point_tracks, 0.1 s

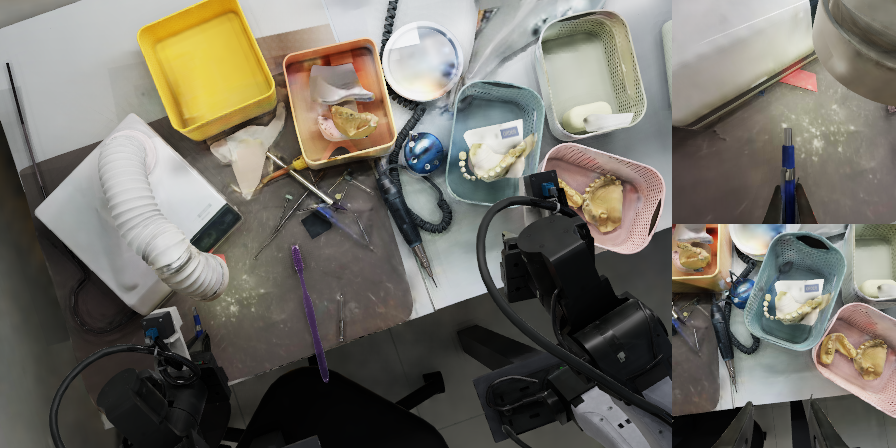R 225 14 969, -11 -43 90, 98 -20 3, 36. L -185 161 1104, 9 -57 82, 95 -19 -24, 7. Camera 1163, 0 -5 -100
0: (560.3, 285.4, 0.862)
1: (501.4, 240.8, 0.969)
2: (546.8, 231.2, 0.970)
10: (179.0, 408.8, 1.006)
11: (209.8, 340.6, 1.101)
12: (191.6, 343.7, 1.107)

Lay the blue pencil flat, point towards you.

0: (561.1, 283.0, 0.856)
1: (502.2, 235.8, 0.962)
2: (549.0, 226.1, 0.963)
10: (183.9, 411.3, 1.016)
11: (214.4, 345.4, 1.112)
12: (201.2, 347.4, 1.117)
